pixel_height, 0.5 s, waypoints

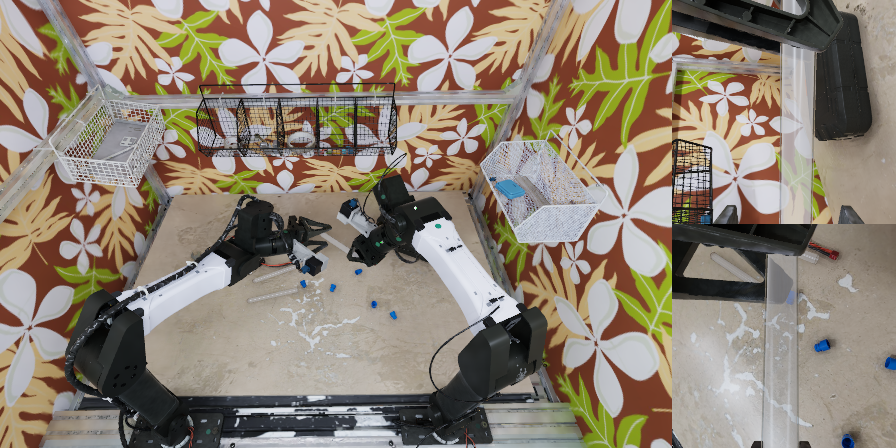R 35 634 439, -55 81 19, 63 26 74, 14. L -35 629 493, 86 32 40, -22 94 -27, 43. Camera 874, -1 76 65, 100 1 0

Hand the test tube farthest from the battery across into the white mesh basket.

R371244245506505495486 L308240246493497502511
